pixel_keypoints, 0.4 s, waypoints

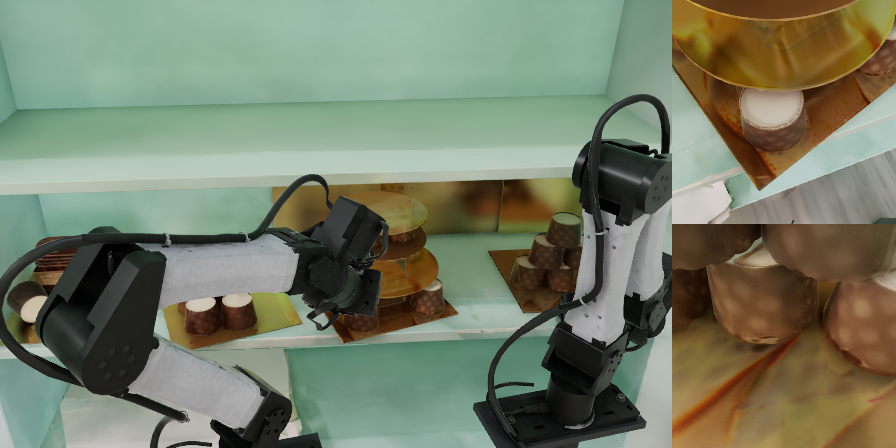R 445 150 1124, -7 5 100, 100 -4 8, 90. L 26 109 958, 21 23 95, 96 14 -24, 0. Camera 680, 0 -88 -48

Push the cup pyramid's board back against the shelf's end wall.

R779626518715621517777618516 L501590500523608500511605500
